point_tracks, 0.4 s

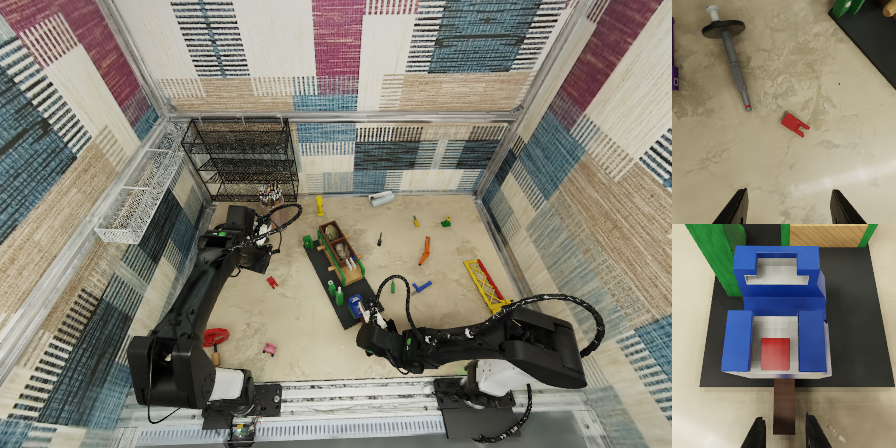R 96 305 847, -29 -2 96, 90 -35 26, 25. L -223 106 816, 3 27 96, 96 27 -11, 50. Camera 889, 0 -63 -78
0: (386.5, 343.3, 0.732)
1: (361.5, 329.6, 0.841)
2: (374.6, 322.9, 0.853)
10: (244.3, 253.7, 0.700)
11: (269.9, 264.3, 0.812)
12: (247.3, 257.3, 0.819)

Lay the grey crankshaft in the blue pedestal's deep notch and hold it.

0: (389.6, 346.4, 0.716)
1: (363.1, 331.4, 0.824)
2: (376.8, 324.4, 0.836)
10: (244.3, 253.7, 0.700)
11: (269.9, 264.3, 0.812)
12: (247.4, 257.3, 0.819)
